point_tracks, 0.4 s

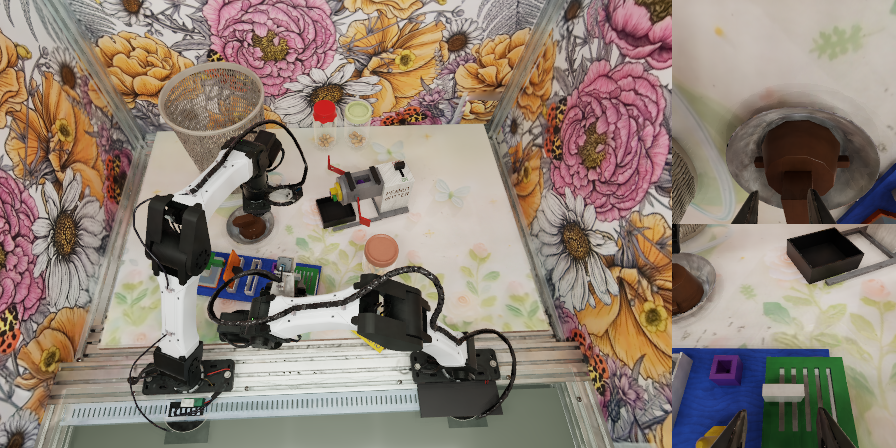R -106 142 904, 12 -41 90, 99 13 -7, 44. L -208 -42 1014, -12 43 90, 13 90 -41, 31. Camera 937, 0 -51 -86
0: (278.5, 315.5, 0.795)
1: (278.2, 281.9, 0.906)
2: (304.6, 285.8, 0.902)
10: (254.9, 185.1, 0.907)
11: (258.5, 217.0, 1.004)
12: (257.6, 200.1, 1.025)

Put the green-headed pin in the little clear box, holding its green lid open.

0: (278.5, 315.4, 0.795)
1: (278.2, 281.8, 0.906)
2: (304.6, 285.8, 0.902)
10: (264.6, 186.0, 0.886)
11: (277.7, 203.5, 1.002)
12: (280.9, 185.0, 1.006)
